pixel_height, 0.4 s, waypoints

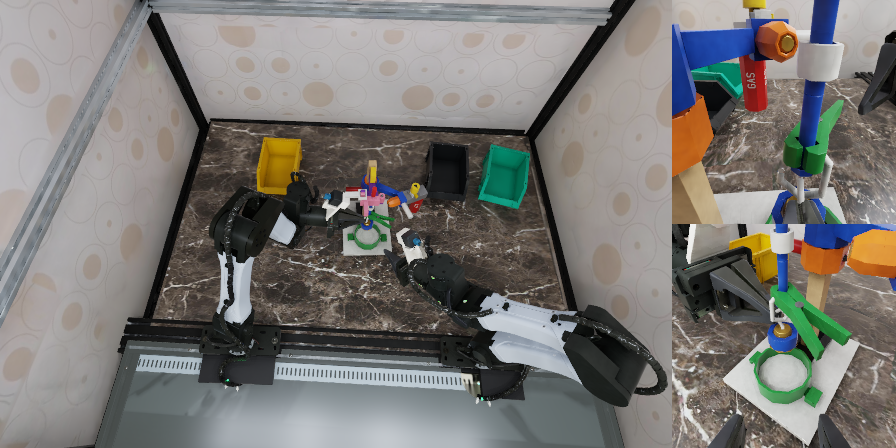R 145 851 378, -55 35 76, 81 -1 59, 42. L 63 865 469, 100 7 -5, -5 -1 -100, 3. Camera 978, 0 89 47, 100 0 0

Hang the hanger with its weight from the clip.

R394248128500500500501 L360220110500500500497
